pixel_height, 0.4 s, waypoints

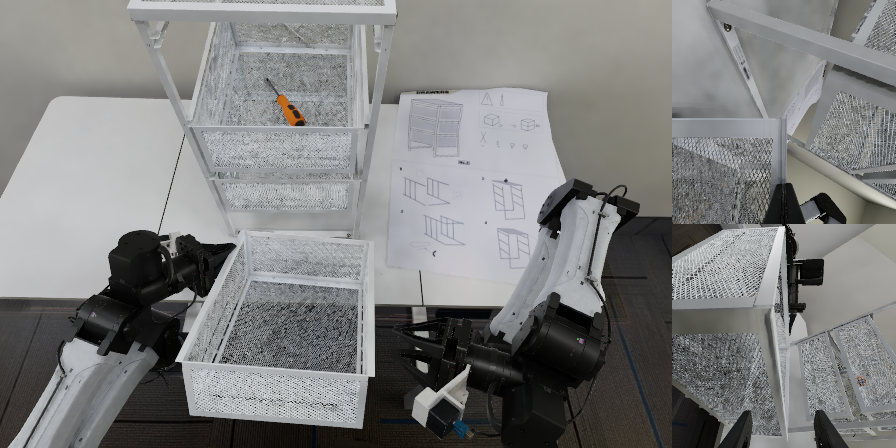R 103 585 137, -92 21 34, 1 -84 55, 44. L -192 695 340, 63 43 65, 6 -86 51, 3. Camera 828, 1 87 50, 100 -2 0

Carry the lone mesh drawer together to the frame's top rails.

R401341242502502501501 L230251126497499501497
